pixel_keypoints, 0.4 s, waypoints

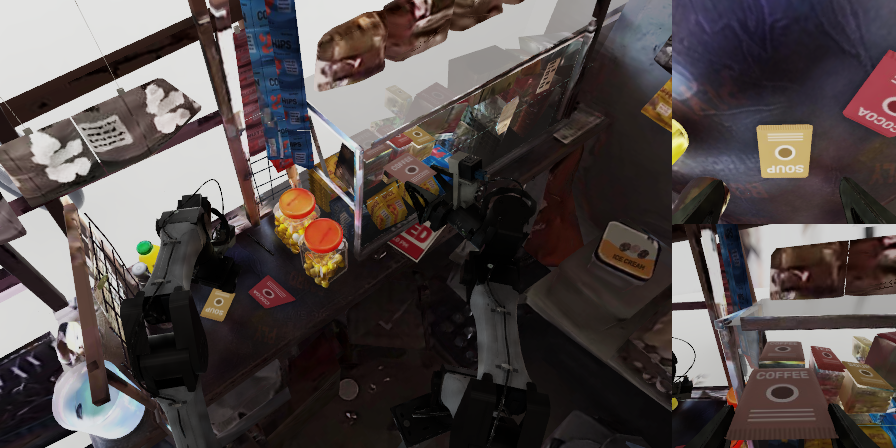R 161 -84 817, -63 -67 40, 77 -49 41, 66. L -273 136 999, 0 56 83, 96 23 -15, 84. Camera 970, -1 -56 -83

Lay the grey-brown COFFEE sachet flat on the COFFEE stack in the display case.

R635495499572444501601416497 L368555512400604508361589508
